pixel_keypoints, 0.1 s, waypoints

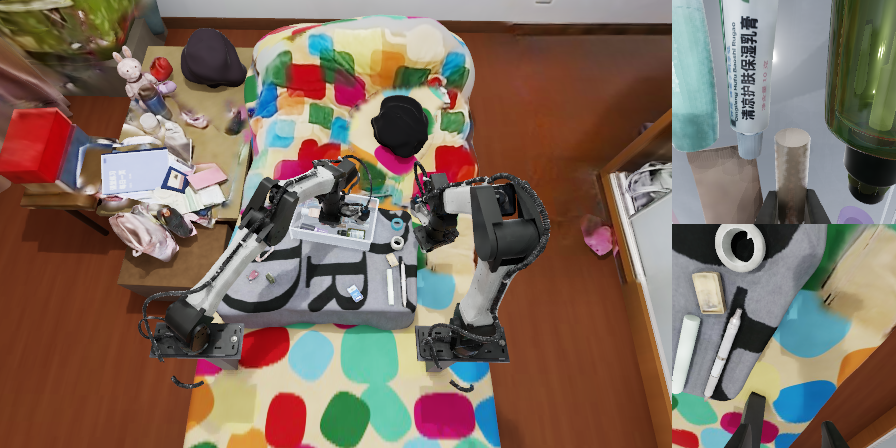R 259 61 1096, 1 48 88, 91 -36 19, 38. L -7 -3 1262, 6 53 84, -19 83 -52, 14. Camera 1132, -1 -47 -88

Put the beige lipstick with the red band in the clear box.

R603501501582540500603526502 L494466499496502502497495496
